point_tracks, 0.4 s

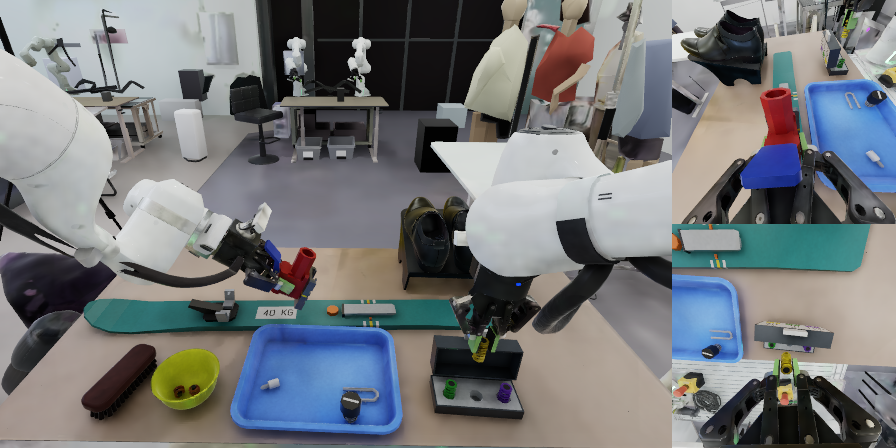R 237 190 598, -4 88 48, 100 0 8, 18. L -100 120 798, 81 51 30, 4 47 -88, 45. Camera 590, 0 -88 -47
0: (501.7, 282.4, 0.541)
1: (471.3, 342.4, 0.597)
2: (494.3, 341.9, 0.600)
10: (239.9, 252.8, 0.762)
11: (288.1, 289.3, 0.769)
12: (290.4, 270.9, 0.827)

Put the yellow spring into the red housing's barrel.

0: (483.8, 219.6, 0.533)
1: (454.9, 287.3, 0.585)
2: (465.2, 285.9, 0.592)
10: (239.8, 252.8, 0.762)
11: (288.8, 283.3, 0.787)
12: (289.7, 276.3, 0.809)
